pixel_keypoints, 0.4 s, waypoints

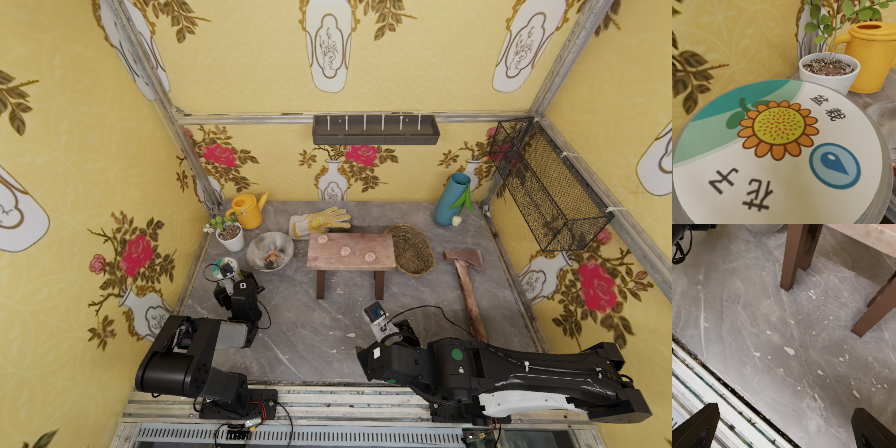R 92 272 653, -38 5 93, 83 -42 36, 88. L -338 179 898, -57 -41 71, 81 -43 40, 72. Camera 890, -2 -63 -77

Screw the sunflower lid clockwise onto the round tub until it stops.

R570703498518694495557651500 L403605577391567544372594543
